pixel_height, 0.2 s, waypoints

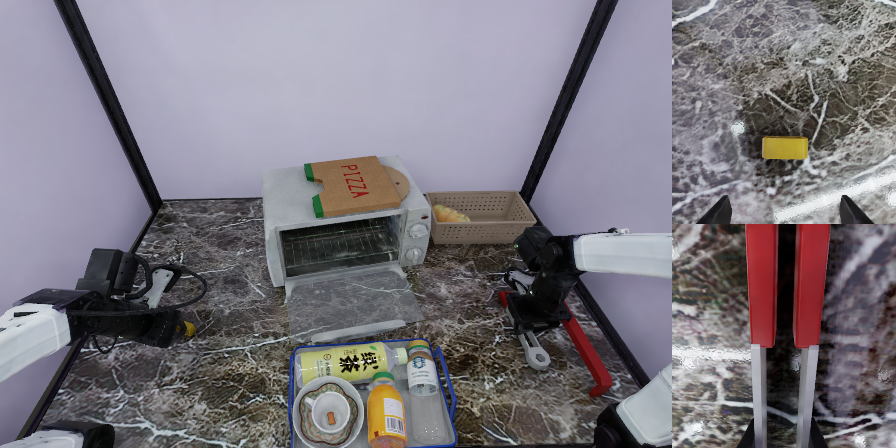R 387 670 420, 0 100 3, 100 -1 5, 25. L -343 614 399, 13 87 47, 96 1 -29, 63. Camera 684, -1 66 75, 100 2 0

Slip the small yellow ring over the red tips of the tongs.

R524329015500500500475 L171324065502500500499
